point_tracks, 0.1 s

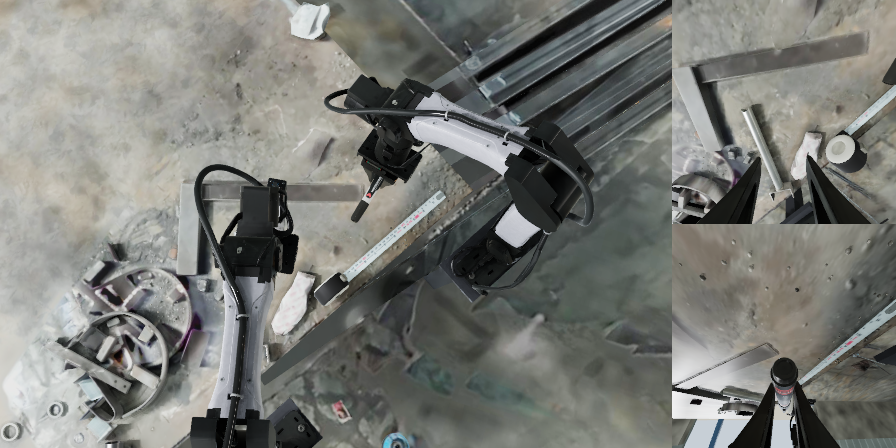R 79 -82 1170, -16 46 88, 86 50 -11, 17. L -114 39 1093, 1 -3 100, 99 17 -1, 44. Camera 1210, 0 -17 -99
0: (394.2, 143.0, 1.065)
1: (370.0, 174.9, 1.172)
2: (387.3, 184.7, 1.168)
10: (261.4, 251.7, 0.973)
11: (288.8, 249.7, 1.092)
12: (252.3, 243.5, 1.093)

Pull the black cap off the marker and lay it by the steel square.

0: (394.3, 144.6, 1.057)
1: (372.3, 177.8, 1.163)
2: (381.4, 183.5, 1.162)
10: (278.1, 252.8, 0.971)
11: (309.0, 244.3, 1.087)
12: (273.2, 233.7, 1.091)
